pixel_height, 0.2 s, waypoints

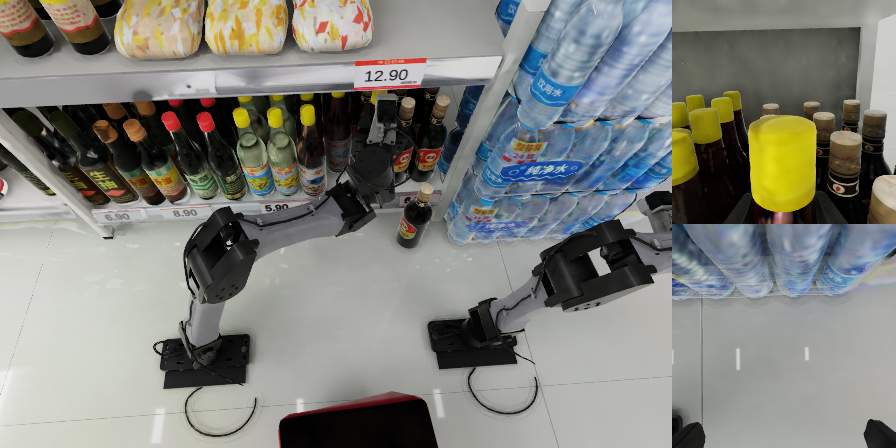R 593 699 311, -4 89 46, 100 2 5, 92. L 82 551 555, 1 -17 99, 100 3 0, 34. Camera 787, 0 88 47, 100 0 0

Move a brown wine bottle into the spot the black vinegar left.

R628251088500500500500 L376107242500500498466
